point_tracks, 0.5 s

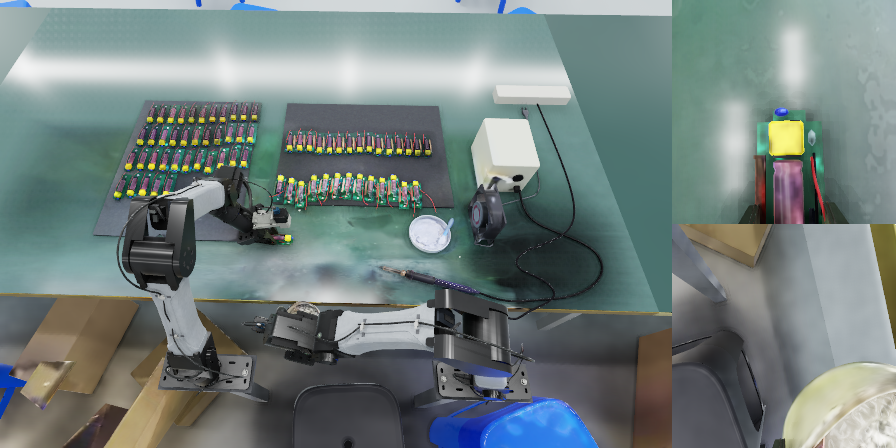R -94 259 866, -35 22 91, 25 -92 32, 7. L -169 36 1003, 58 43 69, -5 86 -50, 28. Camera 911, -1 -48 -88
0: (310.2, 339.0, 0.757)
1: (293.9, 341.8, 0.862)
2: (297.3, 330.0, 0.871)
10: (239.3, 217.4, 0.920)
11: (271.9, 245.4, 0.991)
12: (274.2, 229.5, 1.015)

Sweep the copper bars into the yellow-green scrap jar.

0: (311.0, 301.2, 0.749)
1: (291.7, 307.8, 0.852)
2: (295.4, 299.7, 0.860)
10: (239.3, 218.8, 0.920)
11: (272.5, 241.8, 0.999)
12: (273.5, 235.2, 1.009)
